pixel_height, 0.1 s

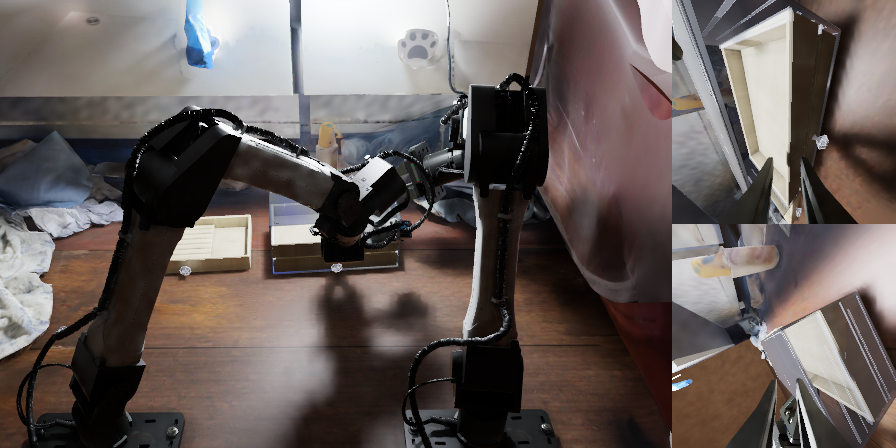R 92 633 1006, -82 51 27, 37 82 -43, 20. L 2 684 914, -9 72 69, 6 70 -71, 28. Camera 761, 0 58 81, 100 0 0

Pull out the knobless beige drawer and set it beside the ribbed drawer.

R389196111494501496500 L337246059498502499499
